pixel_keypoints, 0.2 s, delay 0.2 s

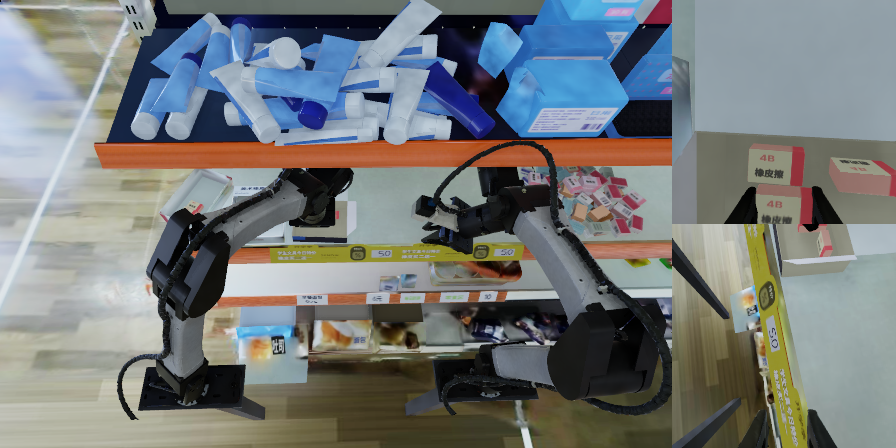R 194 21 814, -61 23 76, 18 -90 41, 27. L -56 -15 924, -6 15 99, 100 0 6, 35. Camera 824, 1 -49 -87

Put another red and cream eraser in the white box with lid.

R642495500590532498592498502 L476476500482490500469490500
